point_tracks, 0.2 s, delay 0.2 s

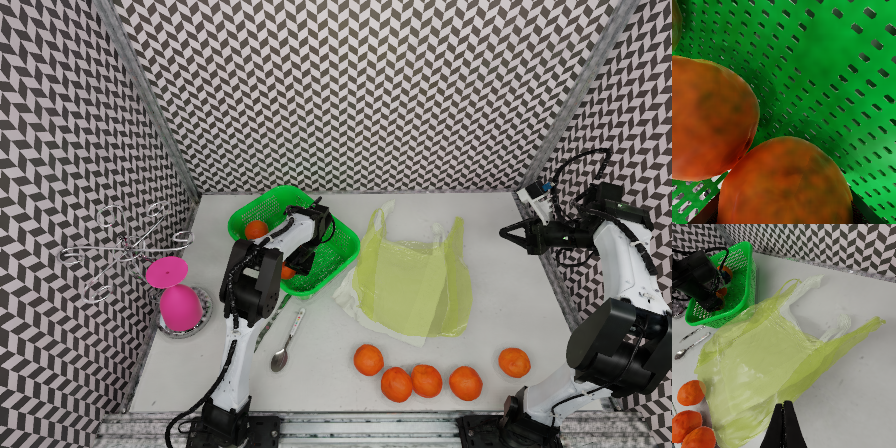R 391 21 802, -66 0 75, 73 -26 64, 0. L -147 125 1010, -45 49 74, 87 43 24, 63. Camera 903, -1 -63 -78
0: (565.7, 234.1, 0.712)
1: (503.8, 234.2, 0.796)
2: (507.4, 231.9, 0.808)
10: (301.1, 248.7, 0.921)
11: (298.3, 272.5, 1.020)
12: (272.5, 261.3, 1.000)

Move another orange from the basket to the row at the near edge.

0: (565.8, 234.1, 0.712)
1: (503.8, 234.3, 0.796)
2: (507.4, 231.9, 0.808)
10: (310.7, 235.8, 0.869)
11: (305.9, 261.7, 0.967)
12: (280.8, 250.5, 0.949)
